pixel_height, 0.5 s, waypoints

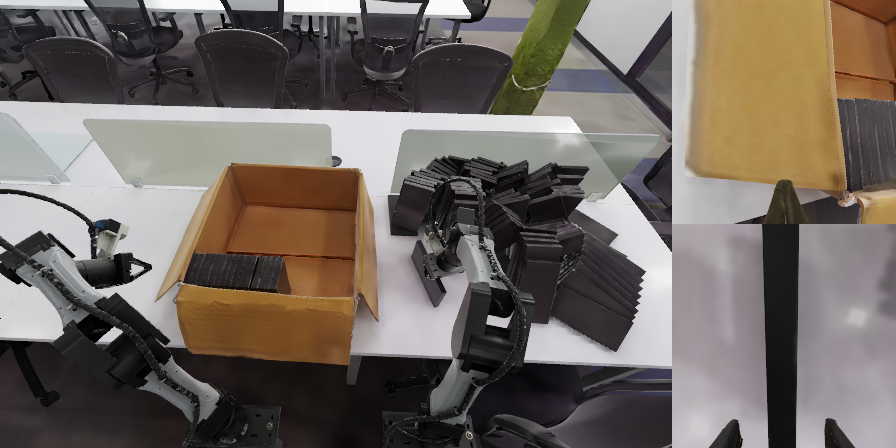R 288 792 461, -7 97 23, 97 1 24, 49. L -451 659 392, 40 73 55, 90 -43 -7, 0. Camera 890, 0 78 63, 100 -1 0

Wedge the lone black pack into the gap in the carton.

R432274072500501499499 L146268231500500500500
